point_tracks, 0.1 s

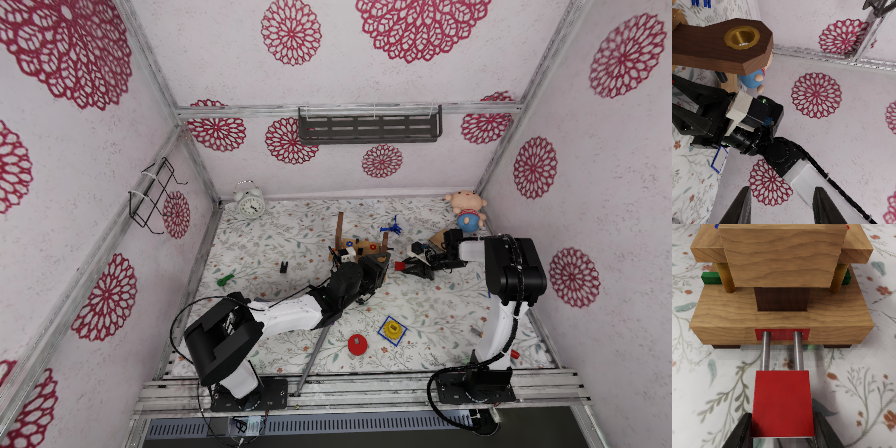R 249 151 987, -84 22 50, 18 -76 63, 33. L 141 104 787, 71 -42 56, 4 -77 -64, 36. Camera 891, -1 -64 -77
0: (440.7, 261.5, 0.926)
1: (405.8, 273.0, 0.970)
2: (406.1, 260.4, 1.003)
10: (357.2, 283.8, 0.720)
11: (387.2, 253.8, 0.769)
12: (384.1, 267.5, 0.805)

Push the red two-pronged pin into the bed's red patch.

0: (438.5, 261.4, 0.928)
1: (403.7, 268.8, 0.980)
2: (403.8, 264.0, 0.993)
10: (357.2, 283.8, 0.720)
11: (387.3, 253.8, 0.769)
12: (384.2, 267.5, 0.805)
